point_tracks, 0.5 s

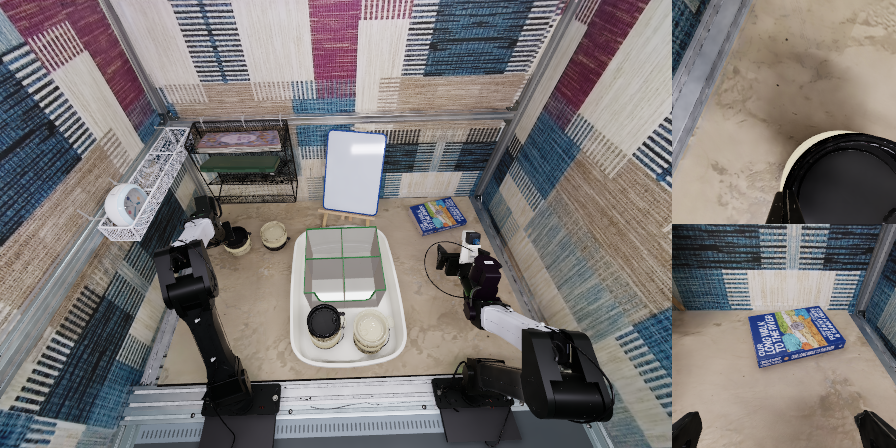R 371 74 886, 2 -58 81, 100 0 -3, 92. L -414 54 1034, -18 22 96, 91 -32 25, 1. Camera 891, -2 -64 -77
0: (469.4, 276.2, 0.788)
1: (437.3, 248.0, 0.887)
2: (473.8, 248.0, 0.884)
10: (214.1, 232.6, 0.919)
11: (224.6, 238.0, 1.036)
12: (218.8, 240.0, 1.031)

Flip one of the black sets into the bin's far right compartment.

0: (467.0, 264.0, 0.749)
1: (424.8, 246.9, 0.848)
2: (458.8, 240.6, 0.866)
10: (211.5, 224.2, 0.874)
11: (224.8, 228.4, 0.993)
12: (219.1, 230.5, 0.990)
